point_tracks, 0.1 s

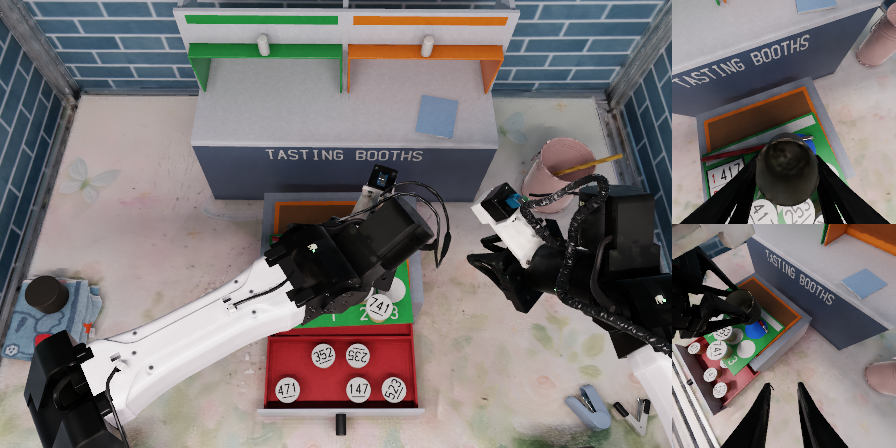R 192 38 682, -54 -14 83, 68 -66 33, 28. L 42 24 732, 16 -19 97, 94 31 -10, 55. Camera 867, -1 -45 -89
0: (565.4, 272.2, 0.582)
1: (471.8, 265.3, 0.674)
2: (493.4, 240.4, 0.690)
10: (354.6, 263.2, 0.616)
11: (391.1, 249.3, 0.728)
12: (340.4, 232.5, 0.735)

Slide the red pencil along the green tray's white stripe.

0: (532.7, 254.3, 0.598)
1: (443.0, 255.8, 0.686)
2: (460.6, 228.7, 0.702)
10: (318.2, 258.1, 0.596)
11: (364.2, 246.7, 0.706)
12: (317.6, 227.7, 0.716)
